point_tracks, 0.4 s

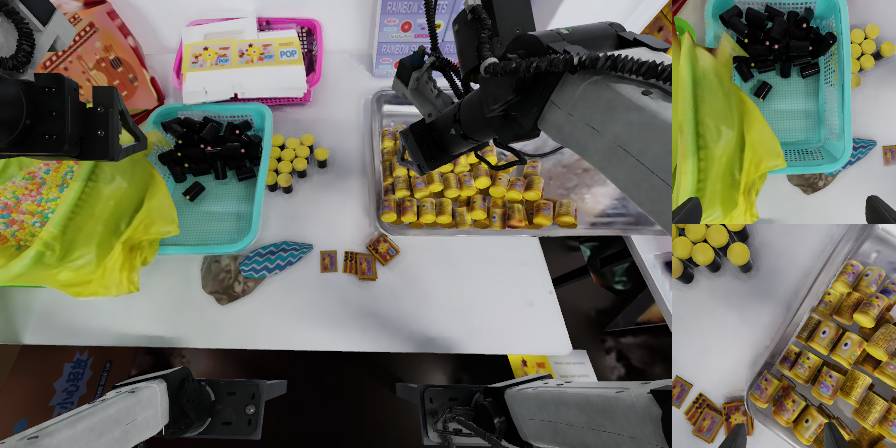R 125 -114 470, -26 5 96, 85 -47 25, 46. L -269 -93 330, 3 -3 100, 100 1 -3, 94. Camera 554, -2 -44 -90
0: (466.4, 124.5, 0.355)
1: (398.2, 161.0, 0.462)
2: (430.5, 144.1, 0.479)
10: (-47.5, 97.3, 0.210)
11: (145.1, 140.7, 0.328)
12: (45.2, 140.3, 0.331)

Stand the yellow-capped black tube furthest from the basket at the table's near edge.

0: (390.0, 123.3, 0.450)
1: (341.3, 158.6, 0.546)
2: (362.0, 136.8, 0.569)
